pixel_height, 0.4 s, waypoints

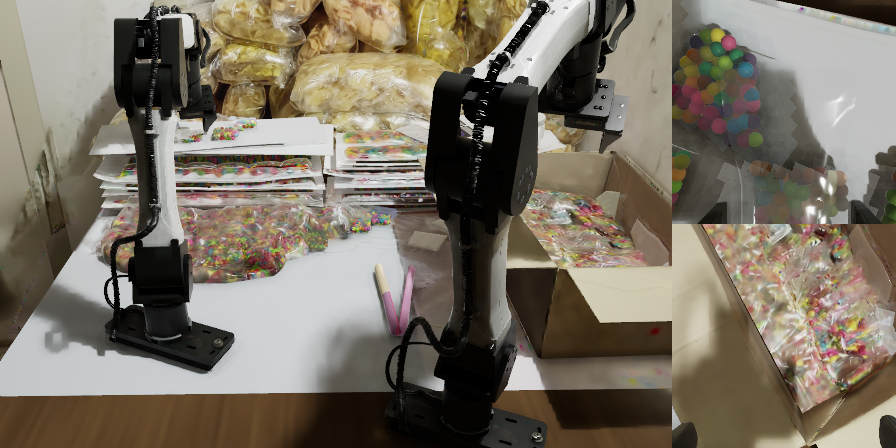R 319 324 847, 21 88 43, 91 -2 -41, 94. L -300 459 1252, -13 91 40, 96 1 29, 60. Camera 642, 0 48 88, 100 0 0

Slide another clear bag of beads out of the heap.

R565140319 L190110232511502502501
